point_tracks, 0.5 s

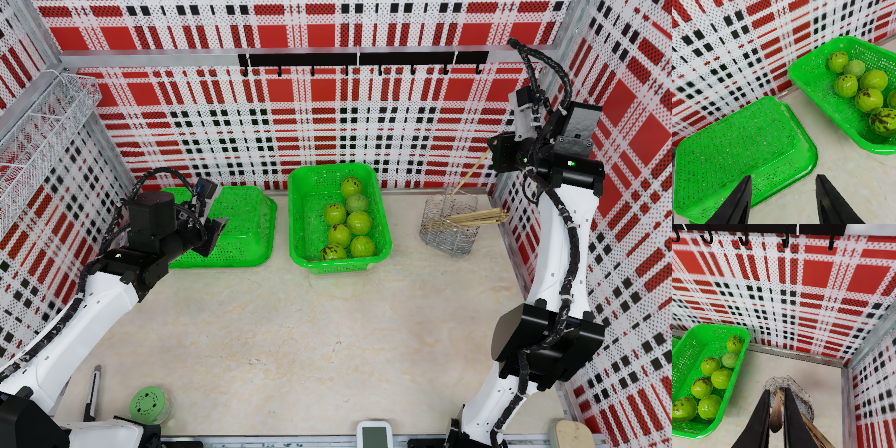R 320 -166 772, -24 -42 88, 97 -15 19, 8. L -260 -15 816, 27 -35 90, 88 46 -8, 45. Camera 903, -1 -64 -77
0: (536.7, 157.1, 0.666)
1: (488.8, 142.1, 0.769)
2: (501.3, 140.6, 0.774)
10: (178.0, 239.0, 0.708)
11: (226.9, 224.0, 0.814)
12: (200.8, 209.9, 0.819)

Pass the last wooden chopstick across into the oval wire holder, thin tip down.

0: (537.4, 157.0, 0.665)
1: (491.3, 141.5, 0.768)
2: (500.2, 140.4, 0.772)
10: (178.2, 238.9, 0.709)
11: (227.1, 223.6, 0.814)
12: (200.9, 209.5, 0.819)
